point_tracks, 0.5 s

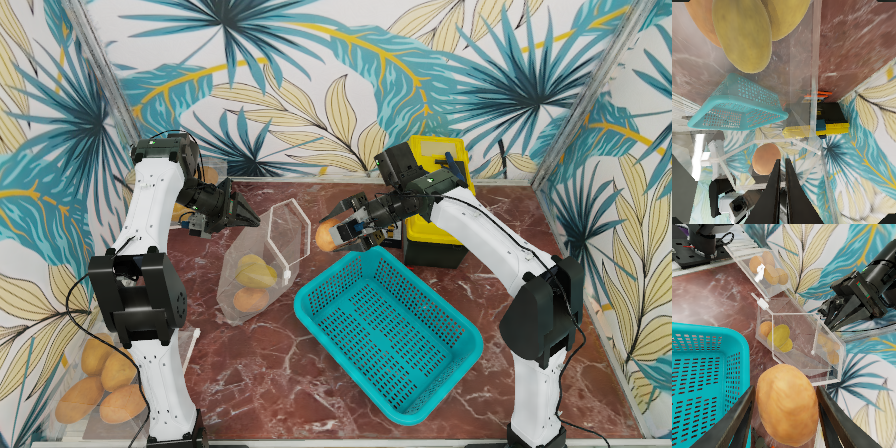R -8 21 789, -85 38 37, -42 -90 -4, 58. L -171 -5 822, 70 38 61, -5 -82 56, 4. Camera 875, 3 -63 -78
0: (386.0, 210.7, 0.744)
1: (340.2, 252.1, 0.791)
2: (323.5, 216.6, 0.787)
10: (201.0, 197.1, 0.749)
11: (253.8, 216.8, 0.829)
12: (253.0, 226.2, 0.816)

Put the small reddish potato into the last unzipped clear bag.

0: (344.9, 206.4, 0.779)
1: (295.7, 236.3, 0.819)
2: (287.1, 209.8, 0.816)
10: (200.9, 197.2, 0.749)
11: (253.8, 217.5, 0.828)
12: (253.1, 225.4, 0.817)
